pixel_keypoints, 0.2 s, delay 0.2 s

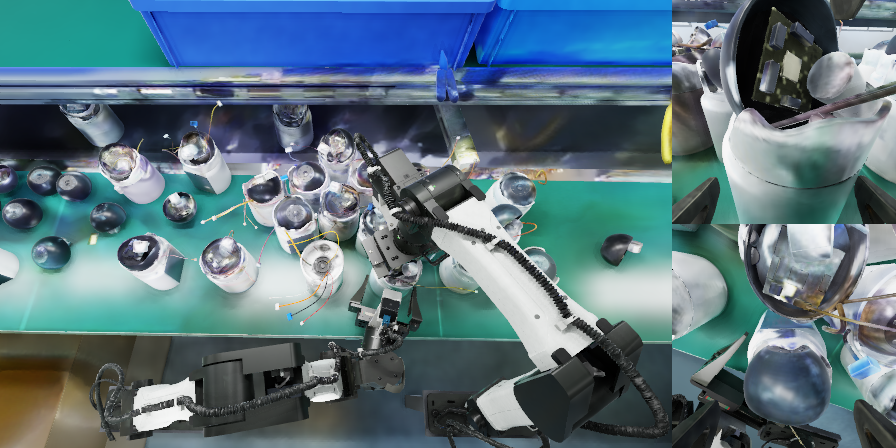R 118 55 693, -1 36 93, 91 -37 16, 93. L 110 128 779, 27 -86 44, 96 24 -12, 93. Camera 825, 0 -39 -92

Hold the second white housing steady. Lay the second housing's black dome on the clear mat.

R578520517536569515593532516 L541676519582603520527579517
